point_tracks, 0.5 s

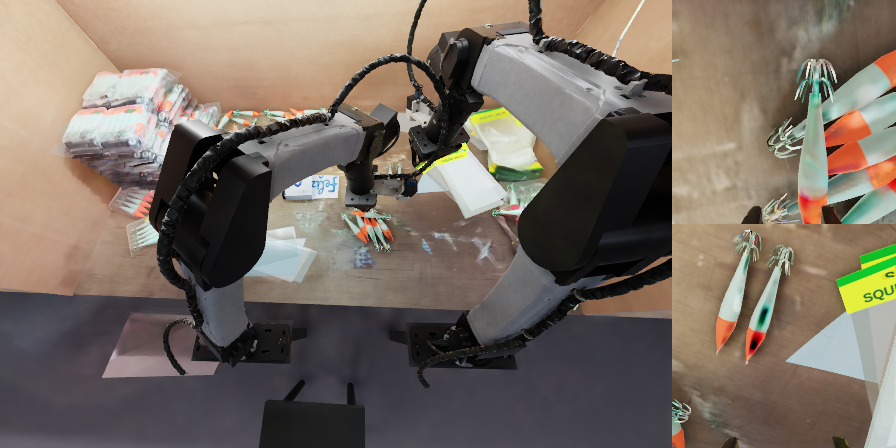R 202 -146 538, 2 33 95, 95 -31 9, 42. L 73 -50 581, 21 41 89, -13 91 -39, 28. Camera 568, -4 -40 -91
0: (447.0, 121.0, 0.425)
1: (412.1, 163.7, 0.535)
2: (436.7, 156.0, 0.541)
10: (359.6, 175.0, 0.474)
11: (364.7, 212.5, 0.572)
12: (366.3, 195.4, 0.590)

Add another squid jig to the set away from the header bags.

0: (446.9, 121.0, 0.425)
1: (412.0, 163.8, 0.535)
2: (436.7, 156.0, 0.541)
10: (360.2, 182.7, 0.491)
11: (365.1, 218.5, 0.587)
12: (366.7, 201.8, 0.606)
